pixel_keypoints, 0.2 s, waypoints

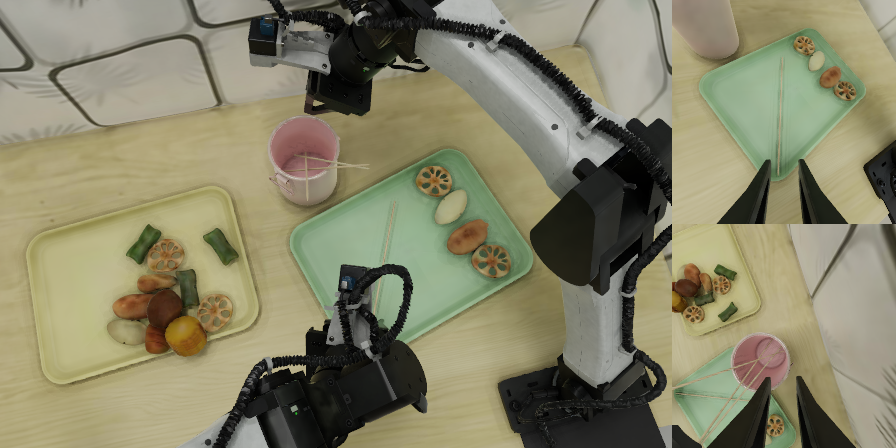R -28 -158 703, -48 24 84, 9 -94 32, 27. L 40 128 703, 29 -31 91, 96 10 -27, 28. Camera 797, 0 -31 -95

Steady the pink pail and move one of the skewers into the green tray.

R528241502476339500479286503 L503737490552659489511650493
